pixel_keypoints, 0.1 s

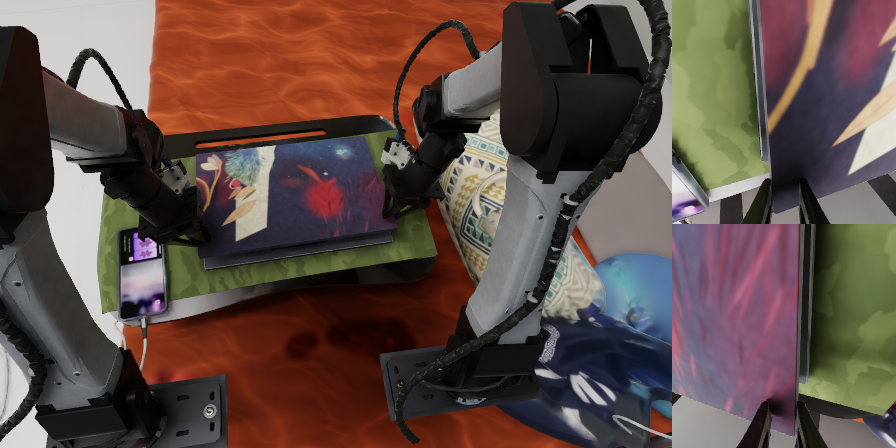R 102 -20 733, -35 60 72, 91 5 40, 20. L -233 25 684, 28 51 81, 94 -33 -12, 21. Camera 706, 7 -43 -90

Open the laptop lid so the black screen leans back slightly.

R600416498545478484572484503 L305459476375505476333529485
